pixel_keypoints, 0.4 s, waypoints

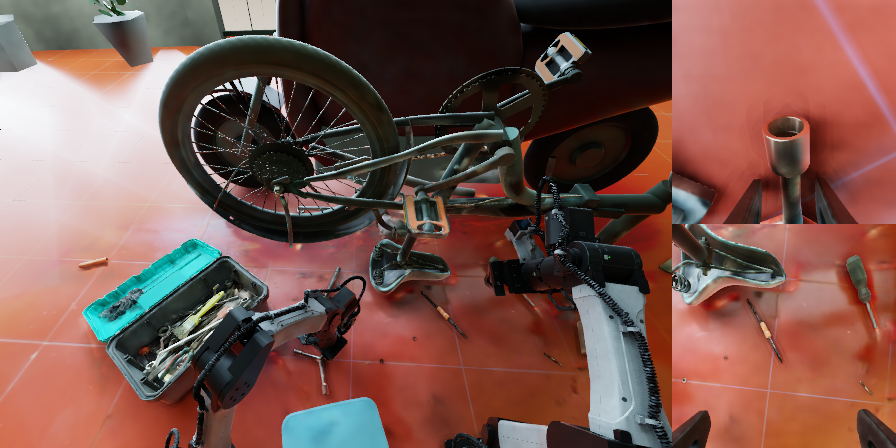R 383 122 663, 0 27 96, 100 -6 2, 94. L -25 362 864, 2 68 73, 73 49 -48, 35. Camera 887, -2 -69 -72

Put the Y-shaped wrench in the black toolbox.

R709574500 L489661496493691507489683488
